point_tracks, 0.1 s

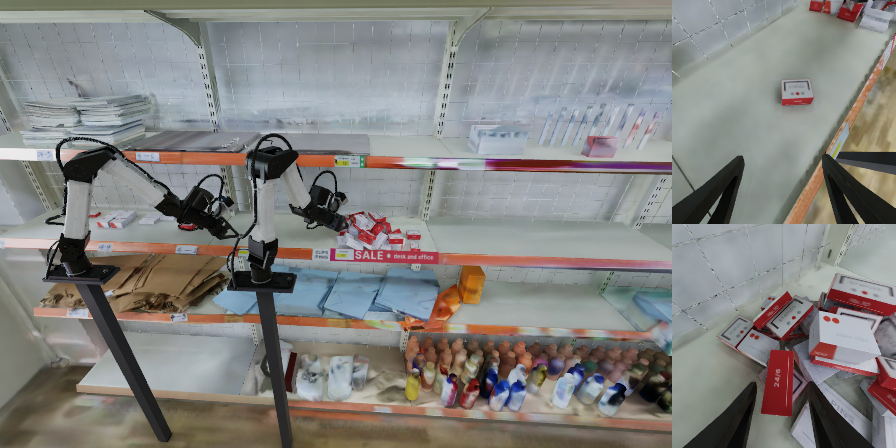R 22 -2 1257, 60 22 77, 69 35 -63, 53. L -408 25 1199, 62 34 71, 60 38 -71, 79. Camera 666, 0 -87 -49
0: (323.1, 216.5, 1.165)
1: (335.3, 220.4, 1.280)
2: (347.7, 226.5, 1.234)
10: (204.1, 219.7, 1.114)
11: (236.8, 235.6, 1.164)
12: (227.9, 225.6, 1.233)

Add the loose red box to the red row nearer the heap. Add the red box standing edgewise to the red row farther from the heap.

0: (323.2, 217.0, 1.167)
1: (335.0, 221.3, 1.283)
2: (347.5, 227.3, 1.238)
10: (213.1, 221.3, 1.116)
11: (246.6, 234.6, 1.170)
12: (236.0, 224.7, 1.237)
